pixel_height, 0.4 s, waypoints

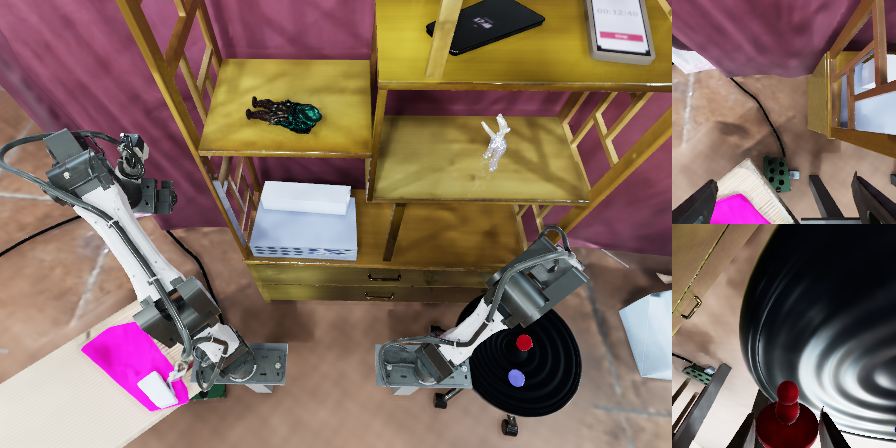R 399 993 302, -29 95 -11, 73 15 -66, 41. L -389 672 444, 1 87 49, 100 0 -3, 92. Camera 983, -1 87 49, 100 1 0

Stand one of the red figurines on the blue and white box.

R482303027508487496497 L150198311500500500500
